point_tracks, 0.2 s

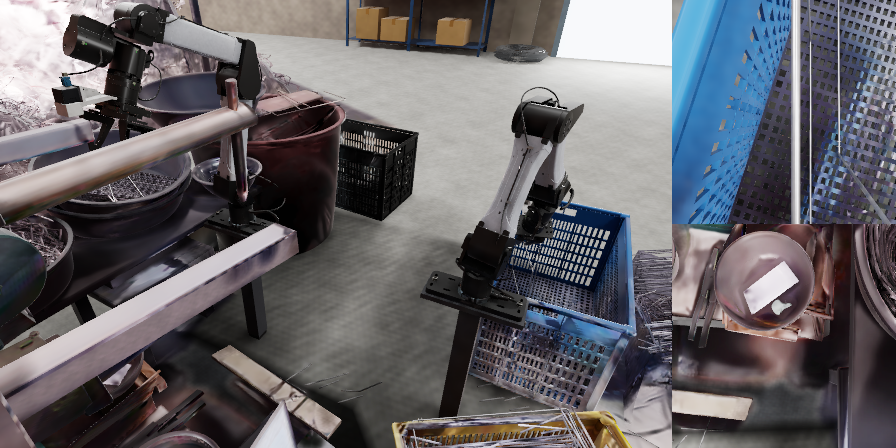R -427 -140 800, -23 97 10, -87 -25 42, 95. L 538 50 1213, 8 52 85, 98 12 -17, 23. Camera 1013, 0 -85 -52
0: (122.6, 87.0, 0.789)
1: (131.1, 155.8, 0.776)
2: (92.0, 144.9, 0.824)
10: (536.4, 219.1, 1.111)
11: (530.8, 242.2, 1.209)
12: (515.0, 240.3, 1.216)

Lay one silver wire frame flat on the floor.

0: (122.7, 87.0, 0.789)
1: (131.2, 155.8, 0.776)
2: (92.0, 144.9, 0.824)
10: (537.0, 218.6, 1.115)
11: (531.8, 240.6, 1.214)
12: (515.7, 238.9, 1.222)
